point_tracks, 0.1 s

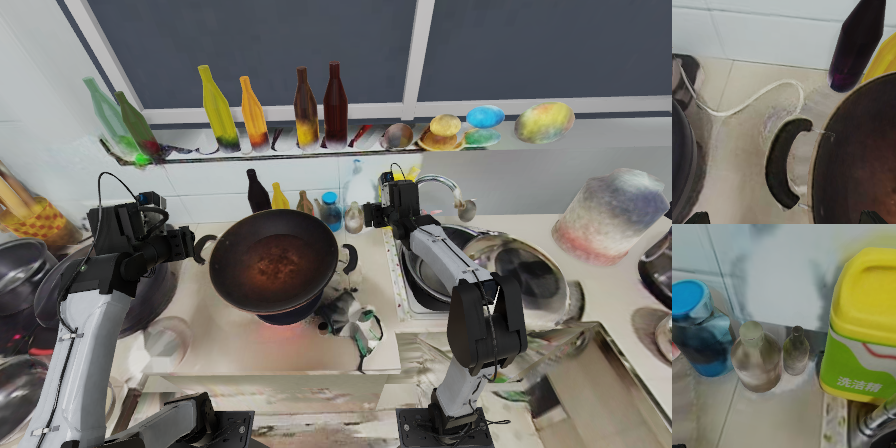R 137 -48 843, -16 -25 96, 98 -17 12, 92. L -374 35 652, -11 -17 98, 99 -15 9, 70. Camera 812, -3 -69 -72
0: (395.8, 217.0, 0.728)
1: (363.4, 211.2, 0.836)
2: (398.7, 205.3, 0.850)
10: (148.2, 252.6, 0.535)
11: (196.1, 236.1, 0.656)
12: (156.1, 241.9, 0.648)

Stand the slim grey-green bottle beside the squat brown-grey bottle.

0: (402.4, 219.2, 0.711)
1: (368.8, 212.1, 0.819)
2: (405.2, 206.3, 0.831)
10: (148.3, 252.7, 0.535)
11: (196.2, 236.2, 0.656)
12: (156.1, 242.0, 0.648)
